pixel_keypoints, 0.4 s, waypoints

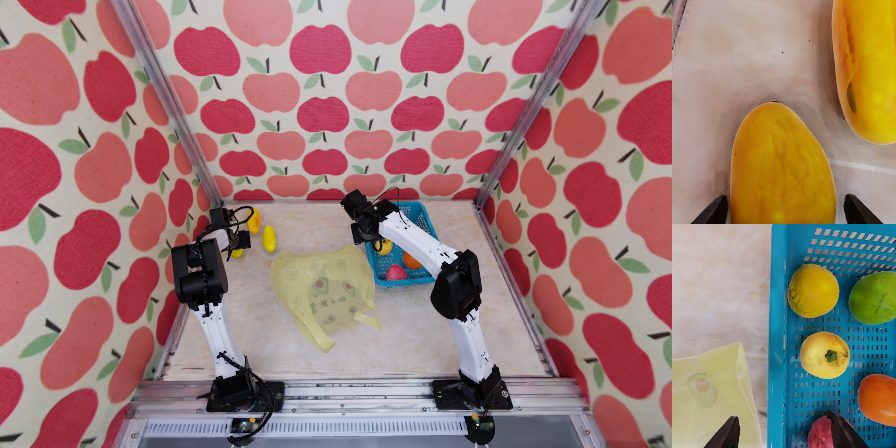R 108 37 916, 11 19 97, 98 -21 -7, 56. L -383 71 1066, -9 12 99, 98 -14 10, 74. Camera 891, -1 -64 -77

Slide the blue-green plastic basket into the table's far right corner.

R531514553519524547543518547 L388519443412522448386528449
